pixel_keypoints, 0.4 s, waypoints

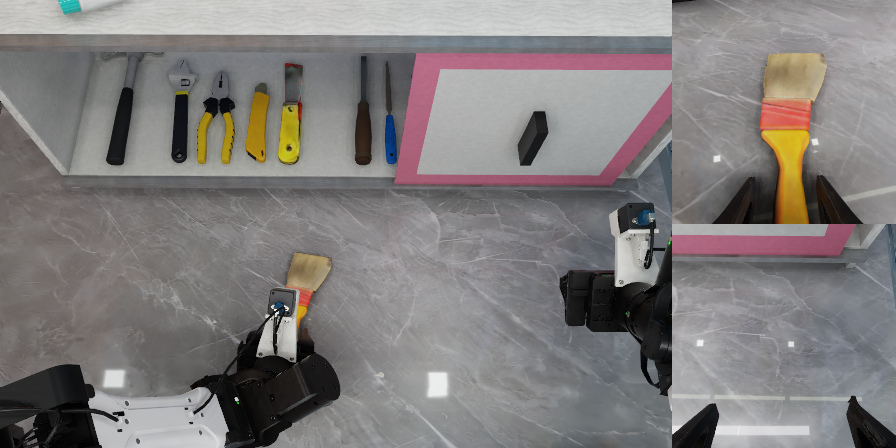R 342 77 796, 1 -18 98, 100 0 -1, 92. L -68 156 879, 13 -39 91, 99 16 -7, 44. Camera 879, -1 -42 -91

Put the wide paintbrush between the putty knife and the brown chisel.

R809634500718590500810589500 L434743500460666501446663498
